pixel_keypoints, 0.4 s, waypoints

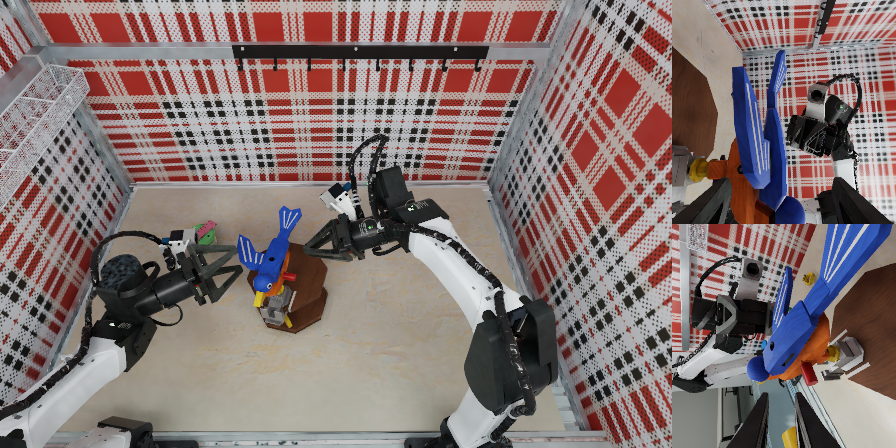R -46 49 731, -93 29 21, 30 31 90, 20. L -195 71 736, 85 -38 35, 6 -60 -80, 68. Camera 876, 1 -64 -77

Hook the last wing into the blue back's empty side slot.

R536512500471534496480543503 L328609497388549497395587502
